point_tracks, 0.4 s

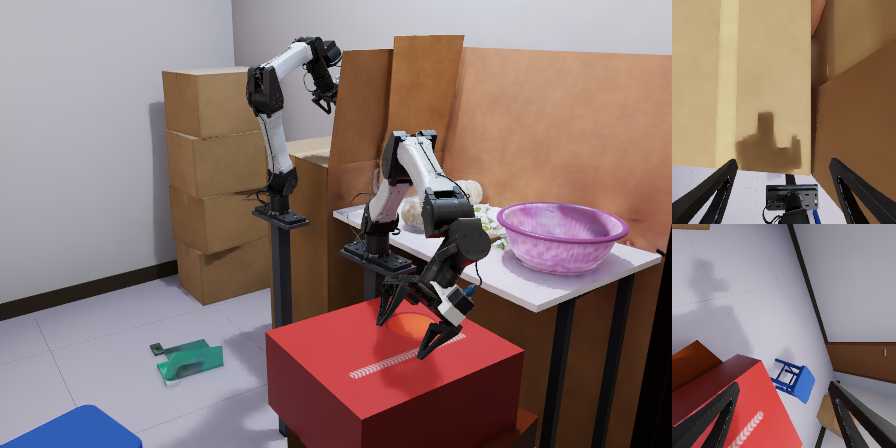R 111 187 987, -55 78 -30, -73 -62 -28, 95. L 4 -379 2001, 38 74 55, 63 23 -74, 95. Camera 598, 0 -95 -32
0: (438.8, 277.9, 1.023)
1: (426.7, 355.5, 1.003)
2: (378.4, 316.4, 0.971)
10: (323.4, 80.5, 1.935)
11: (348.2, 113.2, 1.958)
12: (326.8, 110.2, 2.044)

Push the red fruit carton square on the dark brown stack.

0: (361.4, 341.0, 1.012)
1: (317.6, 408.5, 0.990)
2: (283.7, 349.0, 0.987)
